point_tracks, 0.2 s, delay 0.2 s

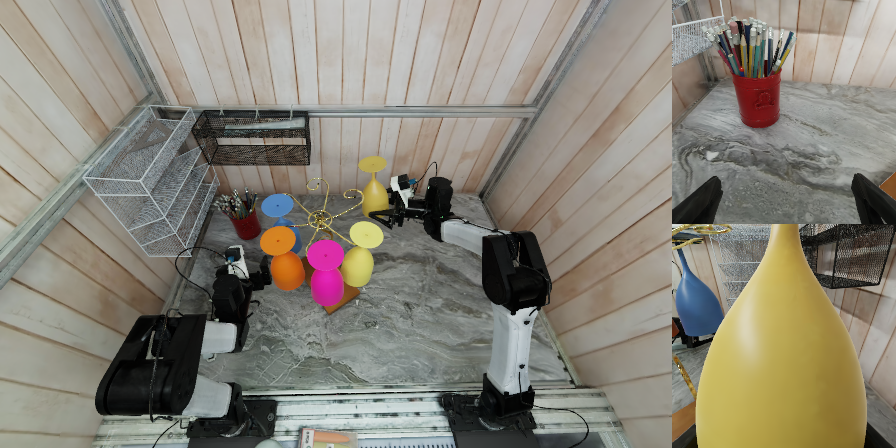R 117 -58 812, -98 -11 17, 20 -73 65, 82. L -259 110 794, -7 -60 79, 99 -10 1, 93. Camera 801, 0 -63 -77
0: (415.1, 209.2, 0.791)
1: (372.6, 217.0, 0.778)
2: (376.2, 194.0, 0.845)
10: (240.3, 293.8, 0.699)
11: (267.8, 259.1, 0.795)
12: (229.9, 263.1, 0.794)

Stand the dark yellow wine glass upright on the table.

0: (423.6, 208.0, 0.783)
1: (380.9, 211.4, 0.766)
2: (383.4, 200.0, 0.851)
10: (240.3, 293.7, 0.699)
11: (267.8, 259.0, 0.795)
12: (229.9, 263.1, 0.794)
